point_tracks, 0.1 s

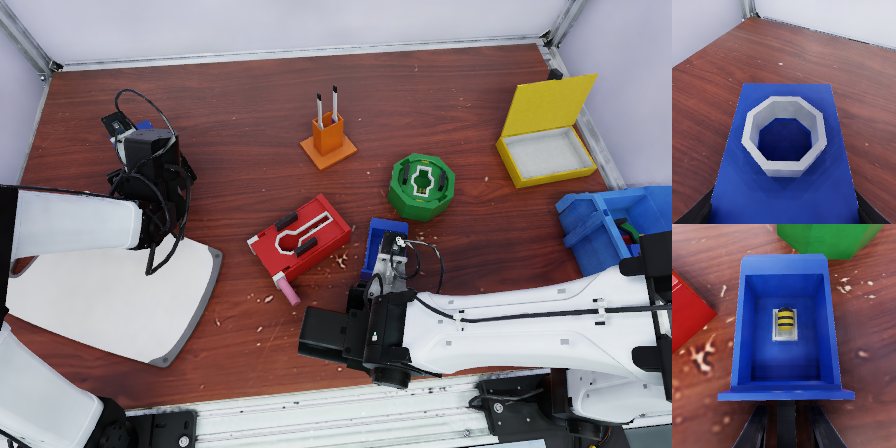R 73 105 612, 10 -23 97, 99 15 -7, 29. L -330 -103 685, -48 -42 77, 83 -50 25, 72. Camera 617, 0 -44 -90
0: (383.2, 327.1, 0.496)
1: (366.9, 287.8, 0.614)
2: (397.5, 292.8, 0.610)
10: (158.2, 189.7, 0.592)
11: (174.0, 154.2, 0.696)
12: (124.9, 177.9, 0.674)

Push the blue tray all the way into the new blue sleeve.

0: (383.1, 327.0, 0.496)
1: (367.5, 287.8, 0.614)
2: (397.0, 292.7, 0.610)
10: (158.2, 189.7, 0.592)
11: (171.3, 155.3, 0.695)
12: (127.5, 176.5, 0.675)
